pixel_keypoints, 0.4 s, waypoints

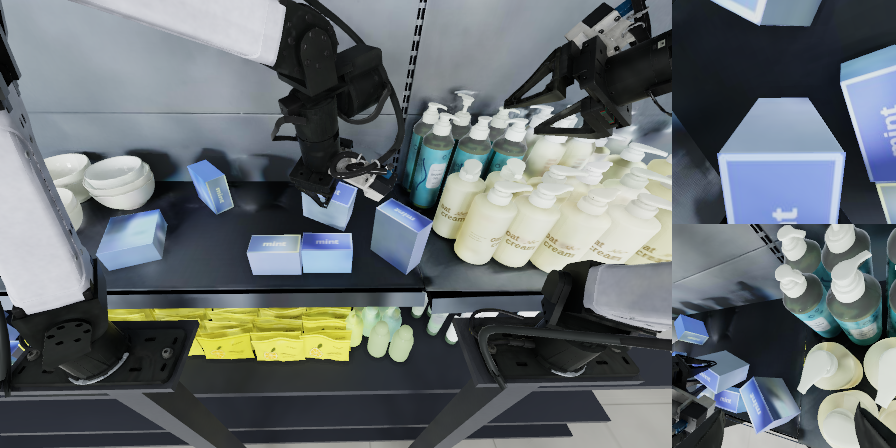R 276 -155 390, -47 7 88, 85 30 43, 76. L -15 -55 488, 7 51 85, -38 81 -45, 39. Camera 404, 1 -75 -66

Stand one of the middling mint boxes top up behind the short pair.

R842289506699358559749373503 L481361557491465514495435527
